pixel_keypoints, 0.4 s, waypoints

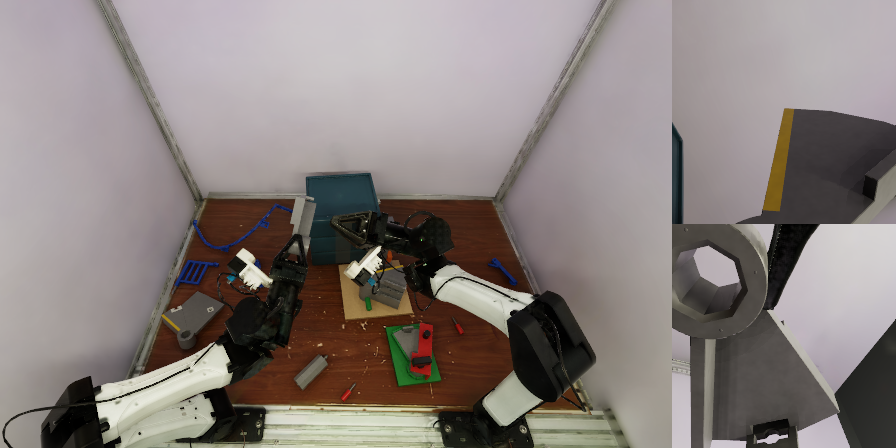R 2 -2 654, -96 -25 -14, 20 -21 -96, 21. L -84 43 655, 16 -87 46, 19 -43 -88, 42. Camera 874, 0 -64 -77

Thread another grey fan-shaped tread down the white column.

R554524521499510526502504537 L446615498460527525460532469
